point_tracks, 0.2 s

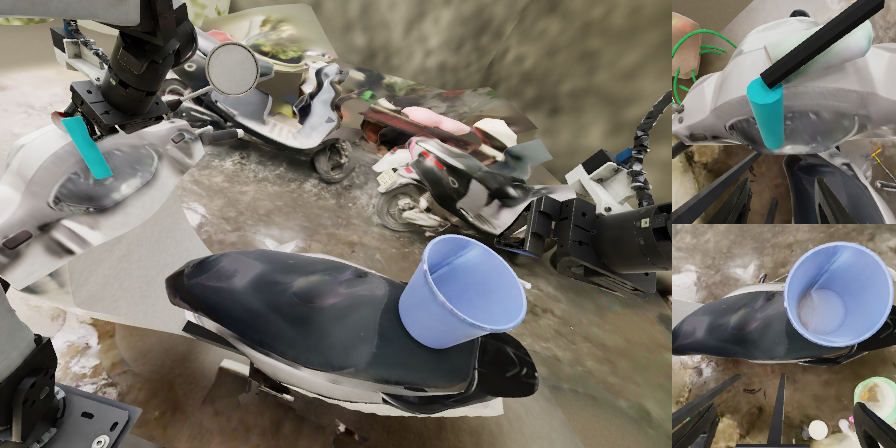R 258 39 349, -18 23 96, 92 39 8, 93. L -369 -152 443, -73 34 59, 39 -51 77, 48. Camera 1504, 32 -64 -70
0: (658.8, 238.1, 0.234)
1: (497.7, 237.6, 0.344)
2: (572.4, 270.9, 0.353)
10: (132.4, 83.7, 0.372)
11: (131.9, 126.6, 0.469)
12: (89.7, 136.7, 0.417)

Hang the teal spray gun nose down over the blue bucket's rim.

10: (128.9, 86.5, 0.377)
11: (122.6, 128.1, 0.468)
12: (81.4, 138.1, 0.415)
